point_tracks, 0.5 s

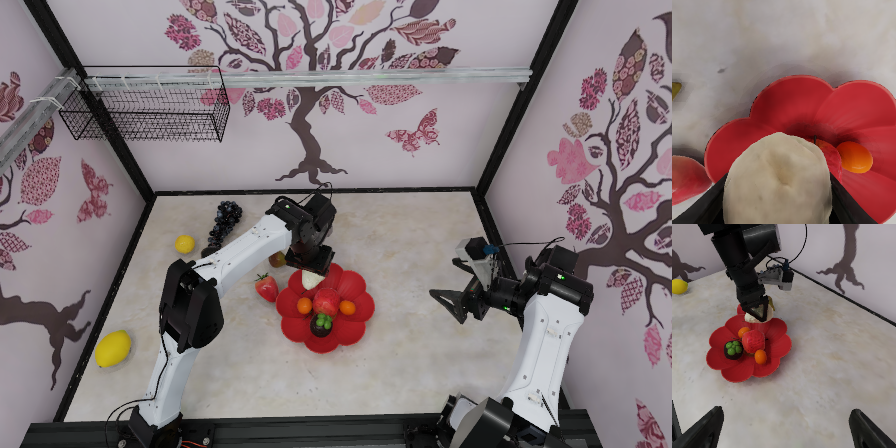R 224 108 707, -70 -16 70, 64 -58 50, 92. L -52 115 911, 17 52 84, 92 23 -33, 59. Camera 888, 0 -64 -77
0: (509.4, 296.0, 0.623)
1: (433.3, 297.1, 0.679)
2: (460.2, 260.2, 0.735)
10: (304.6, 247.0, 0.811)
11: (329.8, 272.8, 0.898)
12: (302.3, 264.5, 0.924)

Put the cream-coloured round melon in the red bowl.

0: (509.3, 295.9, 0.623)
1: (433.1, 297.2, 0.678)
2: (460.1, 260.2, 0.735)
10: (314.8, 254.9, 0.860)
11: (337.1, 272.0, 0.959)
12: (310.2, 273.3, 0.969)
